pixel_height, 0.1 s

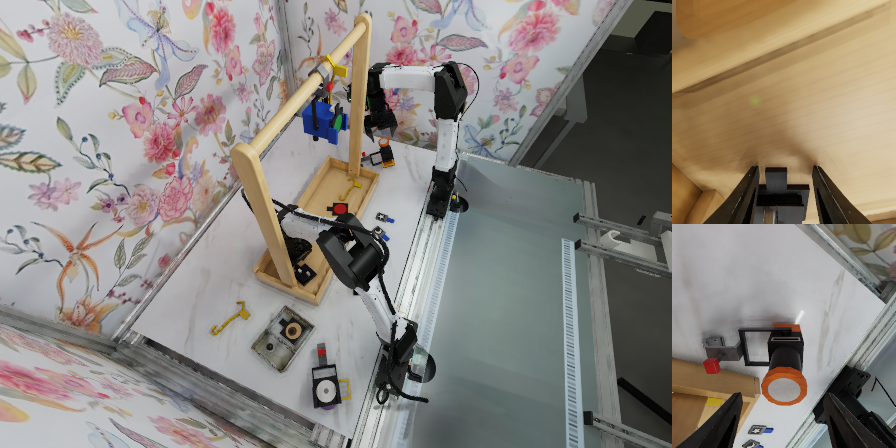R 173 732 905, 26 97 6, 96 -26 9, 69. L -138 857 431, -1 100 0, 69 0 72, 47. Camera 883, -1 83 56, 100 1 0

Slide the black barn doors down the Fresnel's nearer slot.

R383136150500500500500 L297263024499500499501
